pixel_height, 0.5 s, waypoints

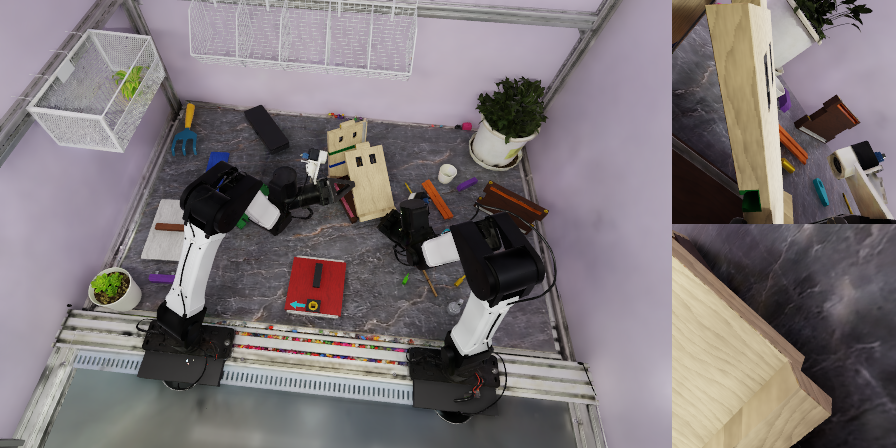R 158 875 519, -30 63 72, 72 65 -26, 0. L 50 801 583, 94 4 33, 24 -78 -58, 33. Camera 888, 2 87 50, 100 -2 0

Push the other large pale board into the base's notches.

R385220013500500500500 L355187072496499501501
